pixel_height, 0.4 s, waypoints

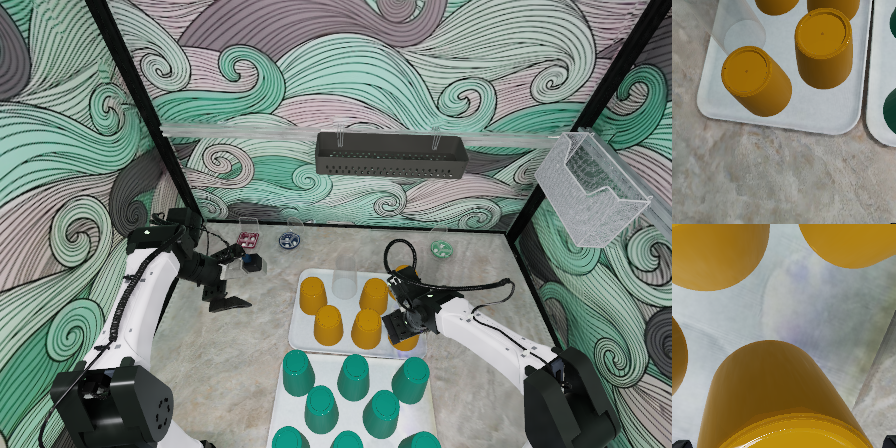R 194 774 380, 4 94 34, 94 -15 32, 86. L -195 615 396, 58 79 21, 7 21 -98, 92. Camera 852, 1 72 69, 100 -1 0

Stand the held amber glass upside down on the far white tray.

R437305187502501502501 L248285238500500500501
